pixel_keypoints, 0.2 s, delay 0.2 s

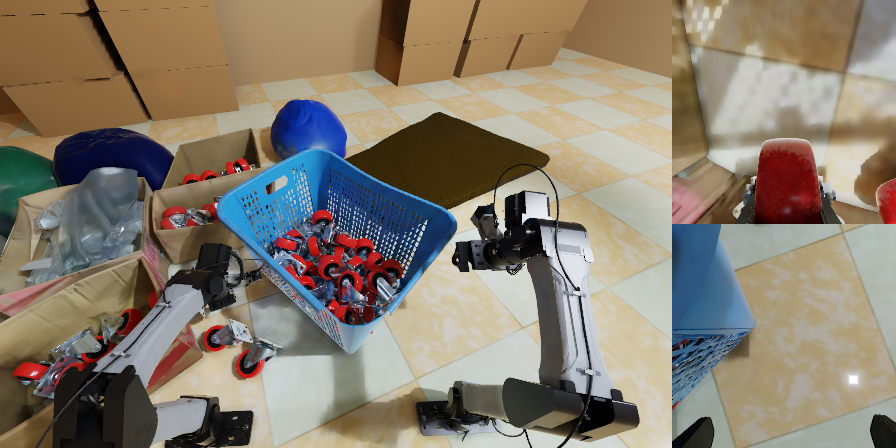R 341 89 656, -5 27 96, 100 -2 6, 92. L -333 195 778, -25 28 93, 38 91 -18, 31. Camera 833, 1 -68 -73

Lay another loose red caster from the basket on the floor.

R668541500614554500659552500 L385600544391607540389598532
